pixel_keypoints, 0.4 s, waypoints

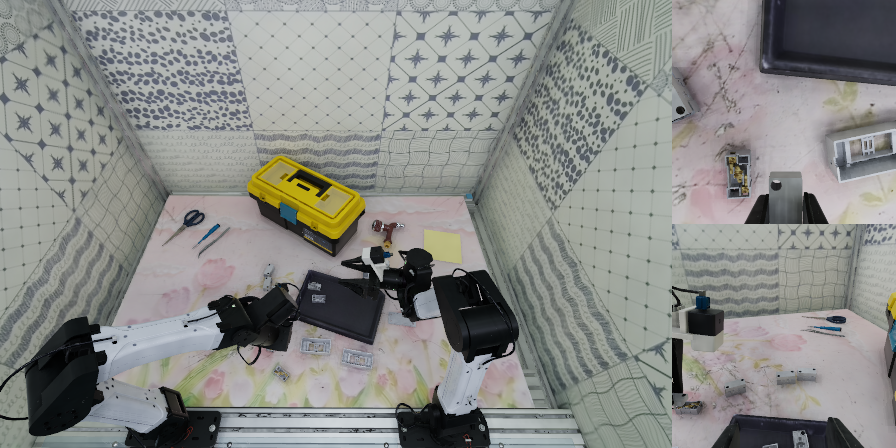R 24 125 838, -99 -11 10, 15 -76 63, 48. L -138 280 820, 19 38 90, 96 10 -25, 20. Camera 886, 0 -63 -77

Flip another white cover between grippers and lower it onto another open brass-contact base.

R556582500507592497511554503 L428671497442677506431673496
